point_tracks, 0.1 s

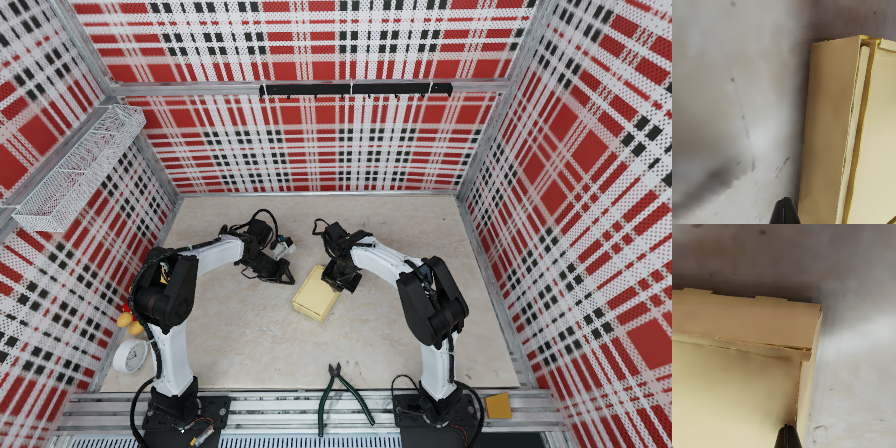R 0 194 902, -22 61 76, 86 49 -13, 0. L -142 179 940, 63 54 56, 72 -13 -69, 0. Camera 875, -1 -64 -77
0: (346.0, 268.7, 0.811)
1: (333.1, 286.6, 0.904)
2: (338.9, 290.0, 0.901)
10: (261.5, 262.9, 0.873)
11: (292.8, 281.1, 0.933)
12: (288.9, 281.0, 0.947)

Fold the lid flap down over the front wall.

0: (346.7, 260.0, 0.774)
1: (333.4, 279.7, 0.867)
2: (339.4, 283.2, 0.865)
10: (245.5, 265.9, 0.813)
11: (280.7, 284.6, 0.872)
12: (276.9, 284.3, 0.886)
